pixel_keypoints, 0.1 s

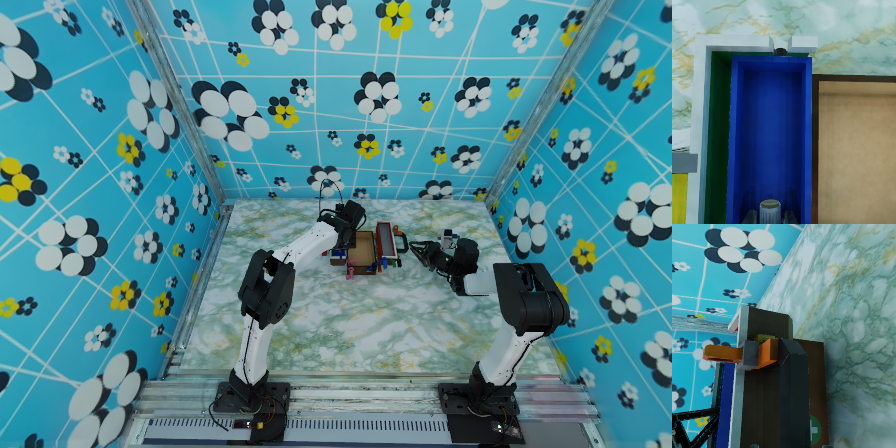R 269 78 953, -68 -38 64, 36 58 73, 28. L 12 60 954, 0 17 99, 100 -1 1, 14. Camera 883, -1 -64 -77

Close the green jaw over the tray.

R609557500576527496578540504 L504519500509526500497526500
